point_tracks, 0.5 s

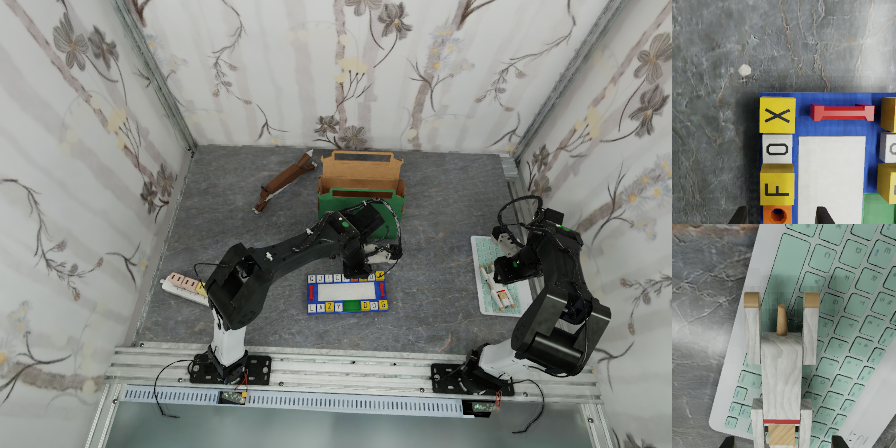R 452 141 945, -2 46 89, 97 -21 13, 45. L 75 124 951, 33 49 81, 2 85 -53, 33. Camera 974, 0 -50 -86
0: (527.9, 260.5, 0.838)
1: (494.2, 279.7, 0.941)
2: (516.1, 274.2, 0.949)
10: (350.7, 250.9, 0.854)
11: (364.4, 279.3, 0.937)
12: (363.1, 261.2, 0.965)

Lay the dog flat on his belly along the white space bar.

0: (527.8, 260.7, 0.838)
1: (494.1, 279.9, 0.940)
2: (515.9, 274.4, 0.949)
10: (350.4, 249.9, 0.850)
11: (364.1, 278.1, 0.934)
12: (362.9, 260.0, 0.961)
